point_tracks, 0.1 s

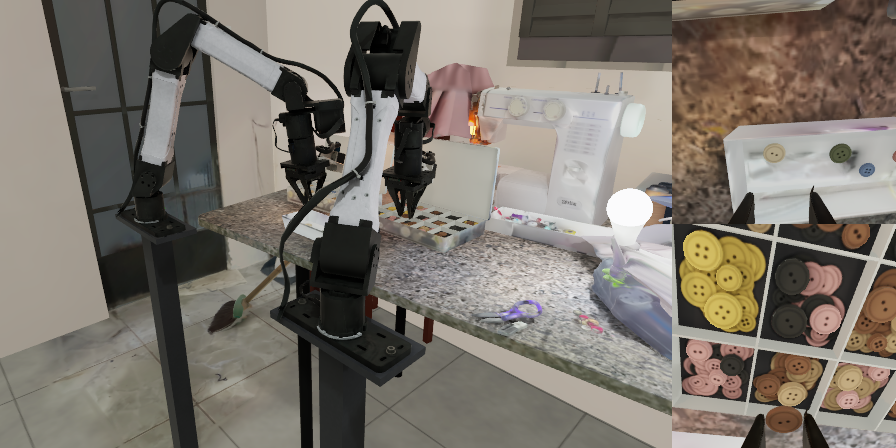R 151 -27 1011, 3 93 38, 81 20 -55, 19. L -61 -55 1061, 12 93 34, 69 17 -70, 28. Camera 391, 0 -94 -35
0: (407.4, 157.1, 0.966)
1: (398.0, 209.9, 1.022)
2: (414.1, 213.1, 1.000)
10: (301.6, 147.4, 1.020)
11: (316.3, 201.1, 1.044)
12: (302.4, 198.2, 1.078)

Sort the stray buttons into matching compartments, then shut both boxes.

0: (410.1, 154.2, 0.965)
1: (401.7, 206.6, 1.023)
2: (416.0, 209.5, 1.004)
10: (305.2, 148.6, 1.021)
11: (319.2, 202.3, 1.046)
12: (305.1, 199.1, 1.080)
